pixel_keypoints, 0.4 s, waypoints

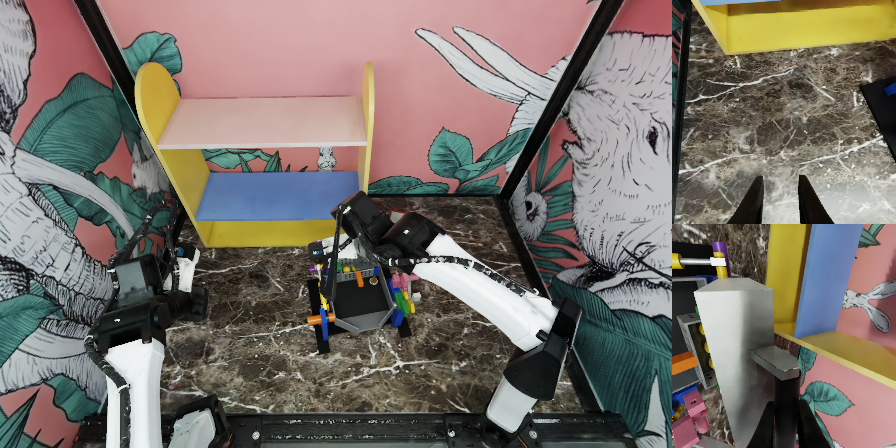R 51 31 742, -13 -6 99, -14 -99 -8, 15. L -298 152 727, 6 0 100, 100 7 -6, 23. Camera 878, 0 -64 -77

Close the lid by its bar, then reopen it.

R532507522521511517520498520 L333624500375605500353603500
